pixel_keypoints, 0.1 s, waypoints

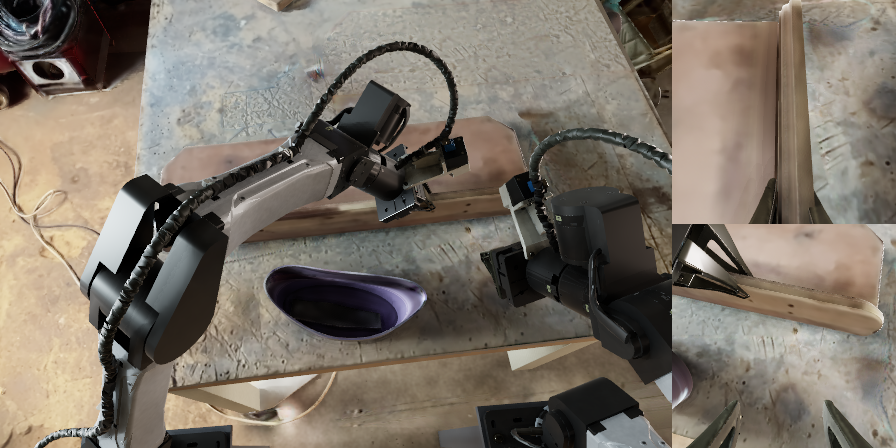R 227 36 609, -17 -18 97, 94 -31 11, 58. L 139 -36 709, 70 26 66, 10 88 -46, 18. Camera 705, -3 -43 -90

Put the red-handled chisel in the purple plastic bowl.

R731579500643556499699526501 L539416477594463482591445470
